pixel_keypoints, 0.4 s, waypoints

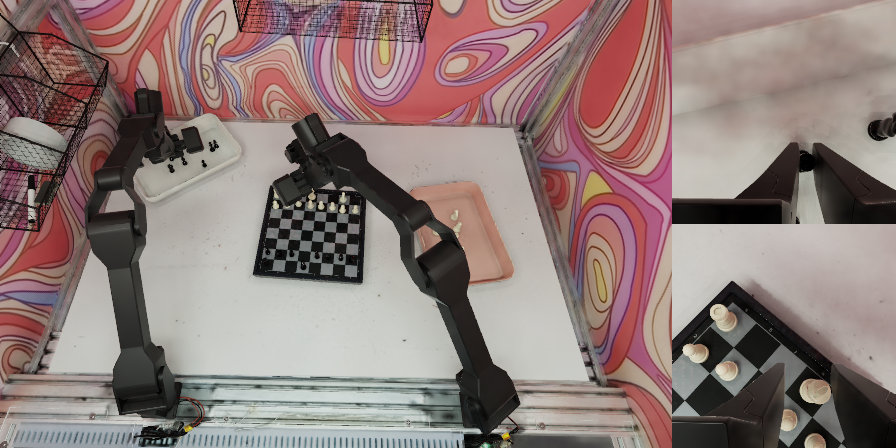R -68 -102 938, -32 5 94, 81 -49 30, 23. L -441 -185 1051, -21 2 98, 93 -31 21, 5. Camera 848, 2 -51 -86

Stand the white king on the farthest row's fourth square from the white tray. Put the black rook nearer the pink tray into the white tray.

R459435510436445505454431507 L325384506343395506327401503
